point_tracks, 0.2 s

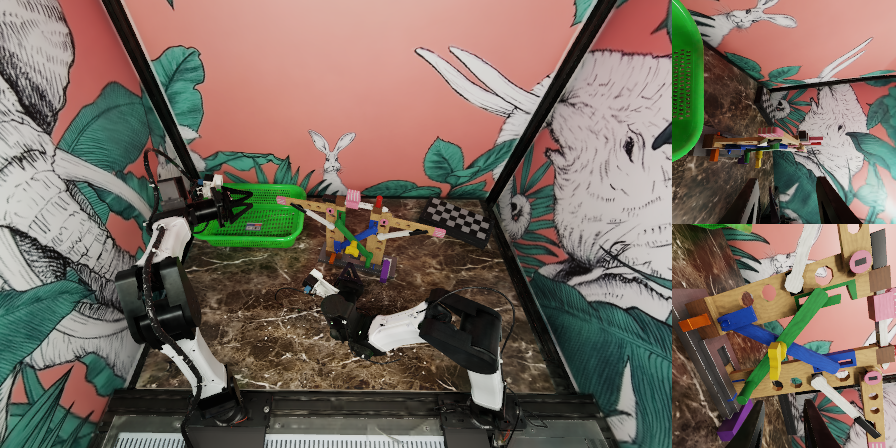R 35 130 841, 11 -70 71, 31 -65 -69, 28. L -243 -65 826, 85 -28 44, 22 -58 -78, 42. Camera 879, 1 -64 -77
0: (344.4, 308.6, 0.756)
1: (345.6, 274.7, 0.858)
2: (351.4, 265.5, 0.825)
10: (202.2, 211.8, 0.773)
11: (247.8, 193.0, 0.802)
12: (248.1, 207.4, 0.850)

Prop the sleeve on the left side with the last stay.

0: (348.6, 312.8, 0.743)
1: (346.7, 279.2, 0.847)
2: (352.5, 269.2, 0.816)
10: (200.5, 210.5, 0.763)
11: (246.6, 191.2, 0.790)
12: (247.1, 205.8, 0.840)
